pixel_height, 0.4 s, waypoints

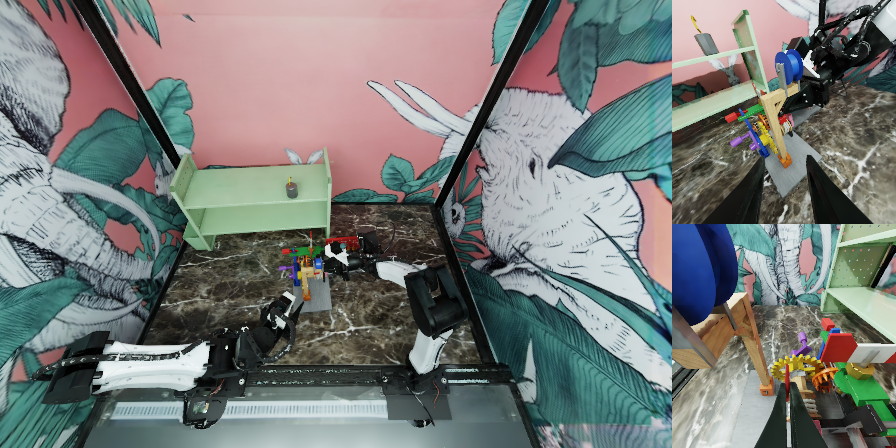R -32 745 415, -97 24 -9, -9 3 100, 3. L -105 707 282, 45 23 86, 86 15 -49, 41. Camera 891, 2 77 63, 100 -2 0

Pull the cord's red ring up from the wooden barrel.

R322262185504497505497 L294302183500500500499
